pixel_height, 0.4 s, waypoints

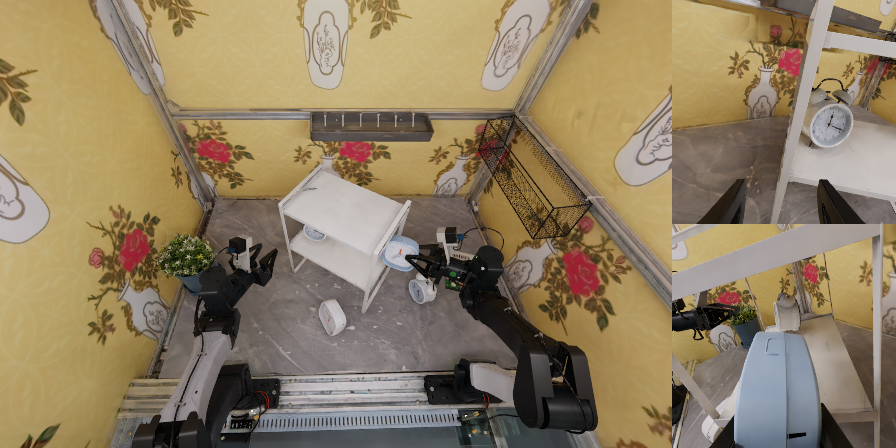R 219 649 430, -91 2 41, 40 28 87, 39. L -189 651 441, 43 7 90, 90 -14 -42, 50. Camera 894, 1 77 64, 100 -1 0

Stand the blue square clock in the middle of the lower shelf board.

R395244252508491499461 L266250242500500500500
